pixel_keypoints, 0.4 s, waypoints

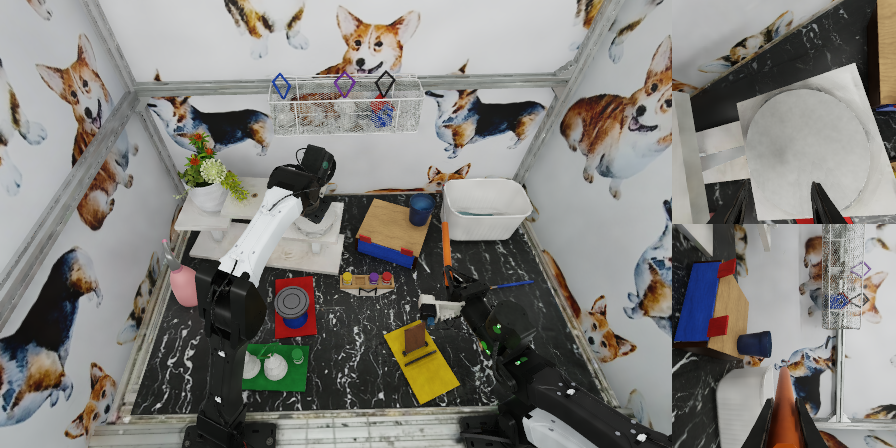R 258 112 790, -34 -68 65, 1 -69 -72, 16. L -73 -44 892, -5 10 99, 87 49 0, 44. Camera 884, -1 -65 -76

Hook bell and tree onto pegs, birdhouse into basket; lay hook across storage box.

R654609509622546496624538509 L471463500484485500461465500
